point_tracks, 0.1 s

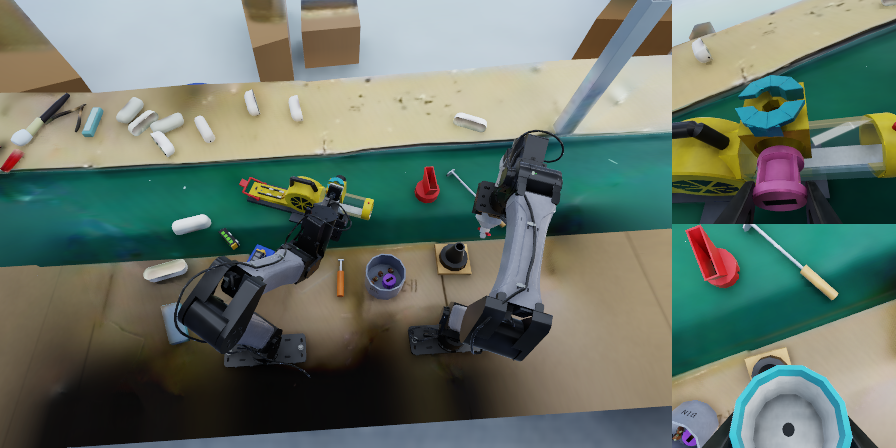R 357 -35 869, 13 14 98, 96 24 -16, 56. L -15 -44 1019, 21 -57 80, 94 34 0, 33. Camera 982, -2 -48 -88
0: (508.8, 197.8, 0.751)
1: (475.5, 204.5, 0.875)
2: (509.6, 212.4, 0.862)
10: (319.5, 233.7, 0.923)
11: (339.6, 210.7, 1.019)
12: (321.0, 204.0, 1.019)

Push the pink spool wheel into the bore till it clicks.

0: (508.8, 197.6, 0.751)
1: (484.7, 206.6, 0.871)
2: (500.2, 210.1, 0.866)
10: (320.1, 232.2, 0.924)
11: (334.5, 207.1, 1.020)
12: (327.4, 204.6, 1.020)
